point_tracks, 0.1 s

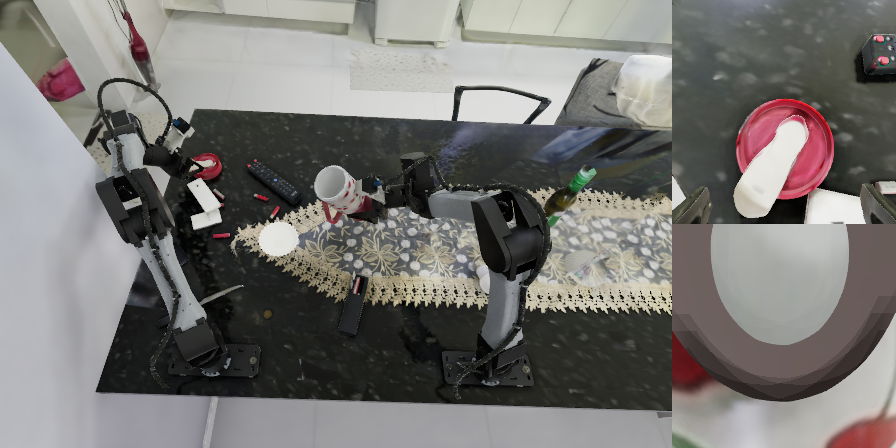R 42 -60 967, -94 8 34, 1 -97 26, 77. L -425 -185 1073, 43 -4 90, 75 57 -34, 93. Camera 892, 2 -53 -85
0: (397.7, 196.4, 0.926)
1: (352.1, 218.9, 0.954)
2: (352.2, 183.8, 0.979)
10: (153.2, 155.2, 0.965)
11: (201.8, 170.5, 1.054)
12: (177.8, 150.7, 1.092)

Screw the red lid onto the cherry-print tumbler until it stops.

0: (397.8, 196.4, 0.926)
1: (352.1, 211.4, 0.959)
2: (352.1, 191.0, 0.974)
10: (160.5, 161.2, 1.002)
11: (207.4, 175.1, 1.088)
12: (184.2, 156.4, 1.129)
